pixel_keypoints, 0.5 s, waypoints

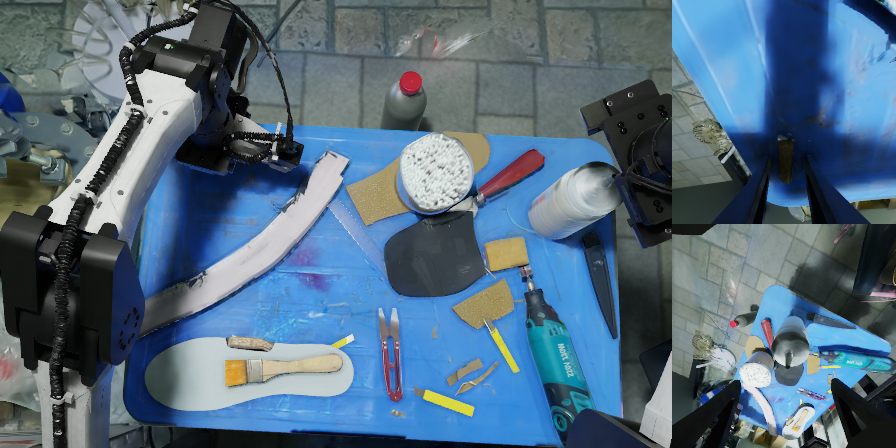R 287 -52 628, 4 6 100, 39 92 -7, 94. L -153 -99 849, -1 21 98, -27 94 -20, 35. Camera 826, 0 -20 -98

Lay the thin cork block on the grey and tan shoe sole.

R840393500 L371343502384411504392373499
